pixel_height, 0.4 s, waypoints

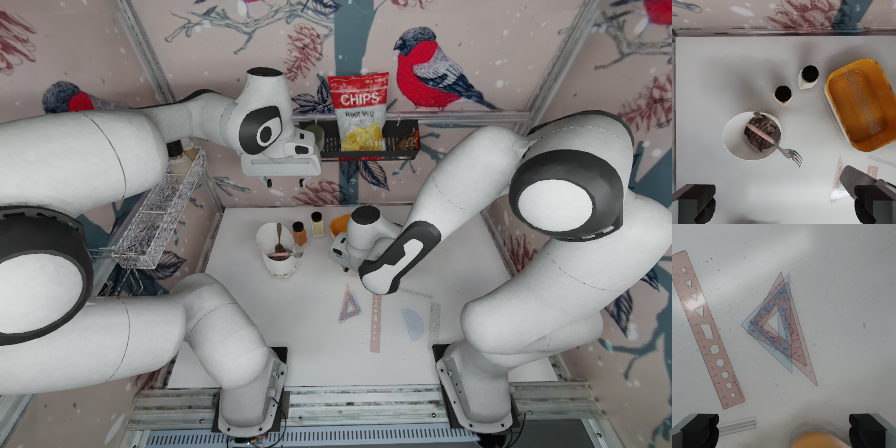R 65 777 460, -1 100 1, -87 -1 49, 73. L -142 500 580, -1 100 0, 100 1 1, 78. Camera 894, -1 76 65, 100 1 0

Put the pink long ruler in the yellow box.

R360265141499499500501 L285183394500500500501
